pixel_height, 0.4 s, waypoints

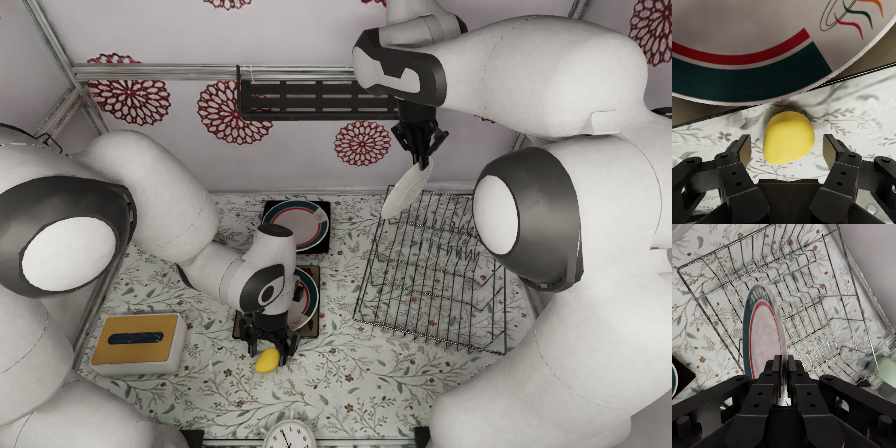R 185 560 649, 20 96 -20, 73 -28 -63, 5. L -155 875 339, -12 91 -39, 95 0 -31, 64. Camera 903, 0 77 64, 100 0 0

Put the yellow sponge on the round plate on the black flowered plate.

R421161343500500500495 L268356026500500500465
